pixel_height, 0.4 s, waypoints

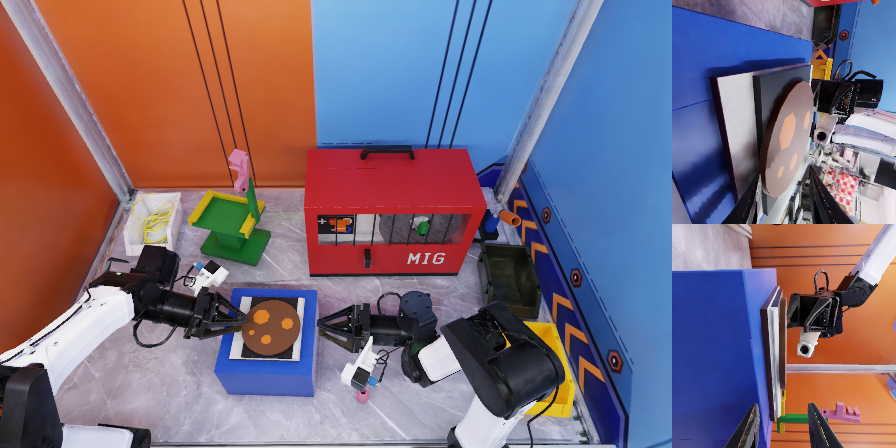R -20 725 350, -100 3 7, -3 -100 1, 36. L -187 707 351, 89 46 0, 46 -89 0, 36. Camera 873, 0 76 65, 100 0 0

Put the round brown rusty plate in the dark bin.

R324328148500500500499 L240322166501500500501
